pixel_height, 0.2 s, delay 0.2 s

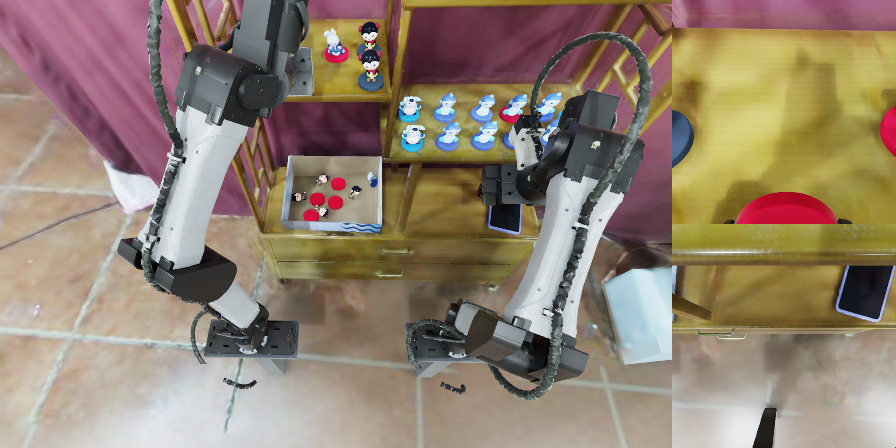R 304 523 386, 1 89 46, 100 0 -2, 93. L -92 360 532, -1 47 88, 100 0 1, 44. Camera 839, -2 85 52, 100 2 0

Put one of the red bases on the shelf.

L286070465498499501498
